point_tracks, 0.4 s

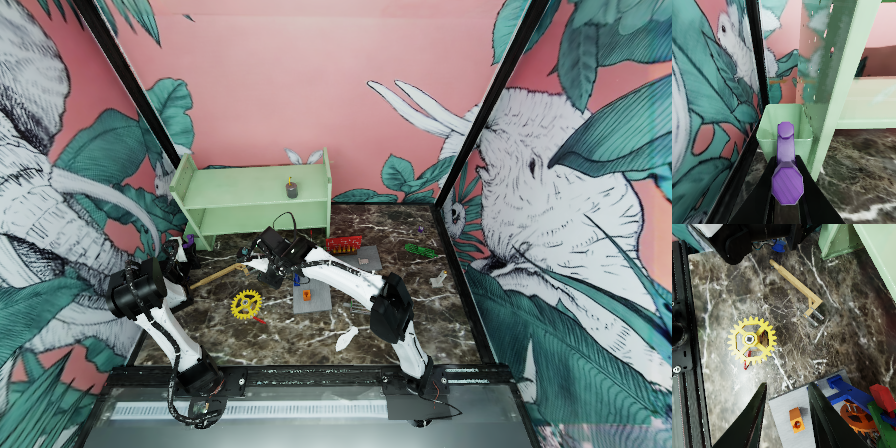R -220 162 779, -55 39 74, 25 -77 59, 40. L -556 85 953, -10 -71 70, 100 -5 8, 17. Camera 891, 2 -63 -77
0: (280.8, 265.6, 0.691)
1: (261.9, 284.6, 0.762)
2: (269.8, 267.6, 0.797)
10: (180.0, 272.6, 0.868)
11: (195.8, 245.9, 0.954)
12: (185.7, 246.5, 0.951)

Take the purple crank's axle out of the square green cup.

0: (280.7, 265.6, 0.691)
1: (261.9, 284.6, 0.762)
2: (269.8, 267.6, 0.797)
10: (174.5, 270.4, 0.837)
11: (188.4, 242.4, 0.919)
12: (182.7, 242.7, 0.917)
